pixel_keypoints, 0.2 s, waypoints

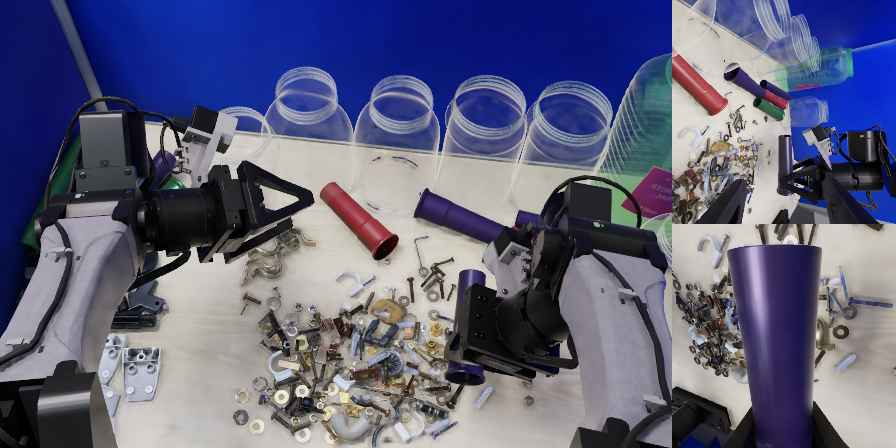R 138 137 754, -38 42 83, 91 33 25, 32. L -47 -14 732, 88 -8 47, 41 -37 -83, 57. Camera 811, 0 -53 -85

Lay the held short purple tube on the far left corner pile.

R677607496585645489599654484 L340497507468463505443502501
